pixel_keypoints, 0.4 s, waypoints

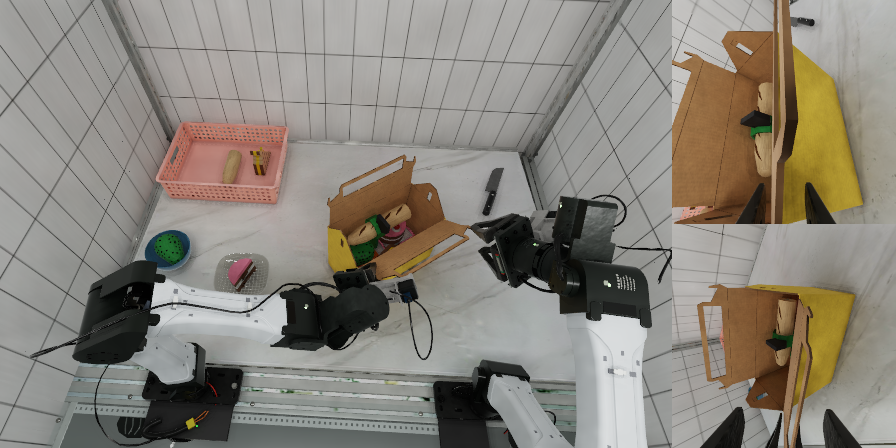R 262 29 666, -36 -20 91, 42 84 34, 49. L 76 98 745, 45 -41 79, 35 90 26, 29. Camera 856, 1 -56 -83

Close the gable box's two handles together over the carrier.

R693560513632508512641562509 L496647409529610429520563415
